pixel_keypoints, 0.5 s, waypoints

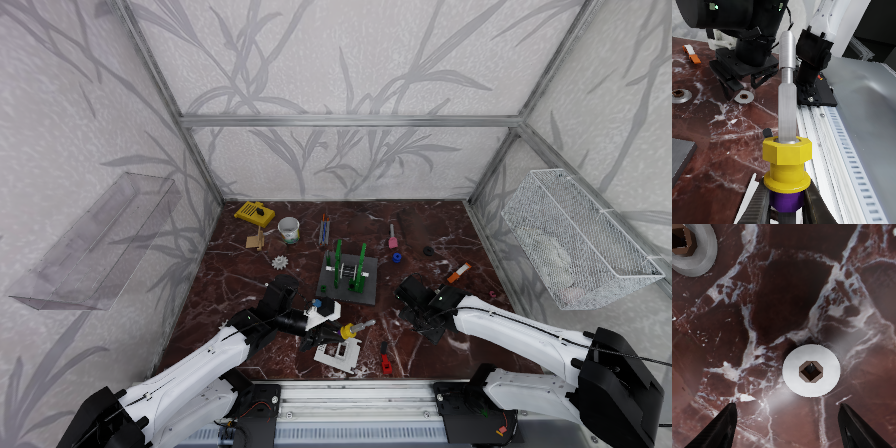R 247 294 724, 10 45 89, 75 55 -37, 73. L 10 273 602, 92 33 19, -7 63 -78, 22. Camera 800, 0 -64 -77

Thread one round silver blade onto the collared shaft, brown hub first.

R594642495572633499603668486 L458645505503671519503653504
